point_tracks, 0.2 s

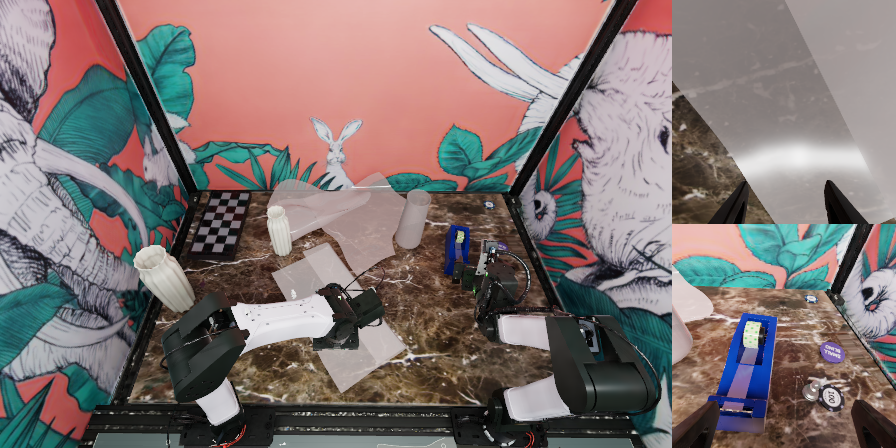R 391 105 921, 22 -47 85, 97 6 -22, 97. L -4 283 835, -4 44 90, 100 0 5, 57. Camera 879, 1 -64 -77
0: (486.1, 290.4, 0.818)
1: (456.5, 260.5, 0.933)
2: (502.2, 264.3, 0.908)
10: (336.6, 330.6, 0.728)
11: (350.0, 338.0, 0.837)
12: (319.1, 338.6, 0.834)

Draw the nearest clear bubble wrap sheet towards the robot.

10: (336.7, 335.8, 0.749)
11: (350.3, 341.4, 0.859)
12: (320.6, 342.3, 0.856)
